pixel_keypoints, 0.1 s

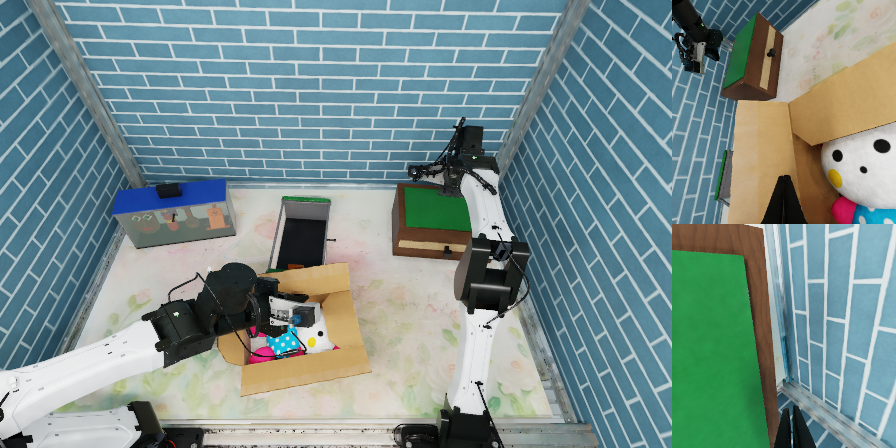R 297 -122 1008, 1 -3 100, 12 -99 -3, 0. L -67 146 731, 72 -6 70, 3 100 5, 0. Camera 875, 2 -64 -77

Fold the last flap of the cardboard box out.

R627428509613438508614427508 L416635523467628521466613524
